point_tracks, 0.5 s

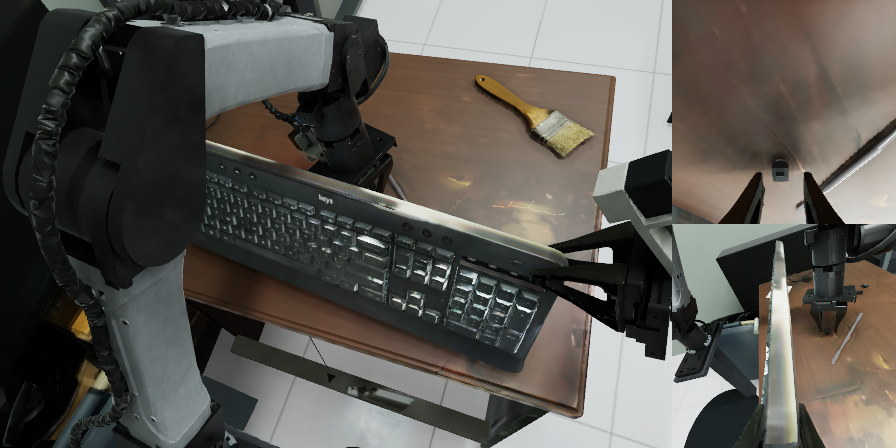R 183 37 406, -80 -9 59, 47 -70 54, 23. L 43 -34 640, 30 55 78, 68 -70 23, 30. Camera 570, -17 -46 -87
0: (729.4, 290.6, 0.335)
1: (542.8, 286.0, 0.395)
2: (554.2, 248.8, 0.418)
10: (342.5, 137.2, 0.547)
11: (380.3, 186.3, 0.646)
12: (355.7, 211.7, 0.634)

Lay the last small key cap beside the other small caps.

0: (729.4, 290.9, 0.335)
1: (544.2, 281.3, 0.397)
2: (552.8, 253.3, 0.415)
10: (342.4, 141.3, 0.552)
11: (379.8, 189.3, 0.652)
12: (354.9, 215.0, 0.639)
